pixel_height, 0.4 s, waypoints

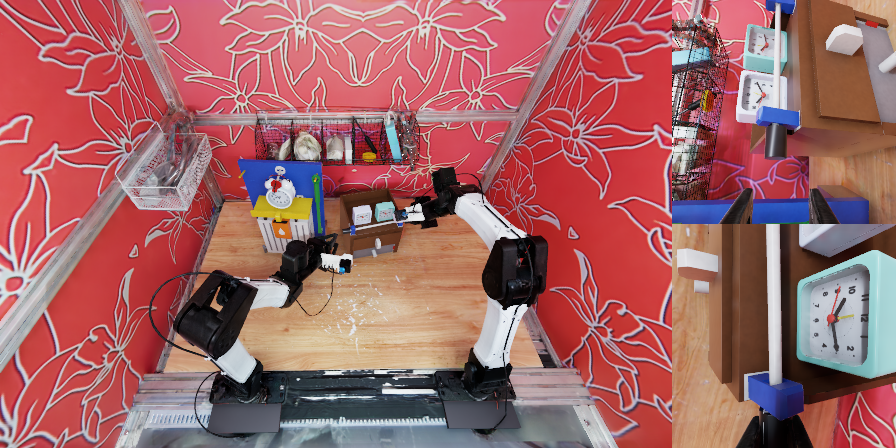R 238 686 624, -47 80 38, -19 -52 84, 17. L -12 687 533, 60 16 78, 6 97 -24, 33. Camera 862, -1 75 66, 100 1 0

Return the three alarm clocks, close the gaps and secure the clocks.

R408220175499500500525 L334241175500500500501
